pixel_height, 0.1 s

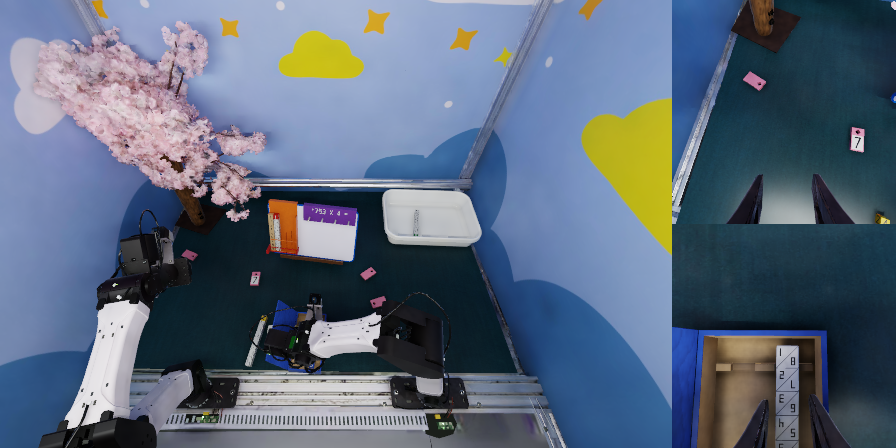R -54 862 290, 5 84 54, 100 0 -9, 28. L -415 683 399, -13 75 65, 98 0 19, 35. Camera 894, 1 78 63, 100 -1 0

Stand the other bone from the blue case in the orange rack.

R315331024500499500499 L181268211500500500501
